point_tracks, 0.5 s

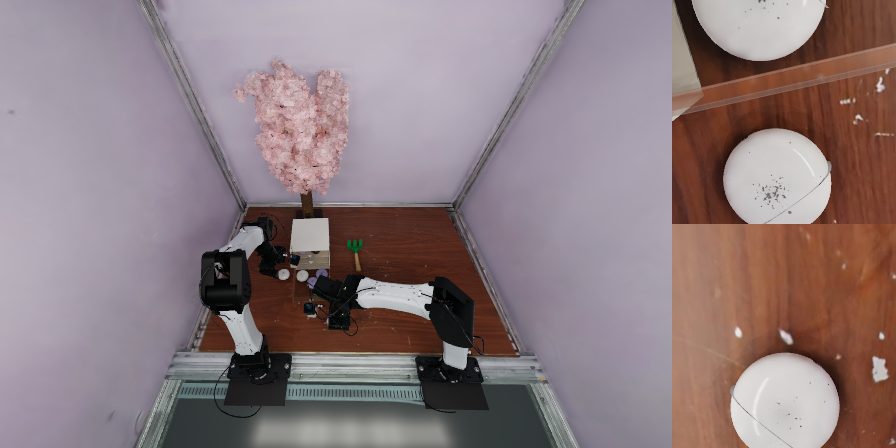R -1 327 786, -17 63 76, 0 -77 64, 61. L -231 181 912, 18 66 73, -18 75 -63, 68. Camera 876, -1 -64 -77
0: (342.2, 305.2, 0.695)
1: (335.6, 329.7, 0.761)
2: (335.7, 305.8, 0.812)
10: (267.2, 251.7, 0.824)
11: (275.3, 278.3, 0.884)
12: (282.7, 259.3, 0.940)

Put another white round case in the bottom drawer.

0: (340.4, 308.7, 0.719)
1: (334.2, 333.7, 0.781)
2: (334.4, 307.4, 0.839)
10: (270.3, 256.0, 0.846)
11: (277.8, 281.6, 0.906)
12: (284.9, 262.7, 0.962)
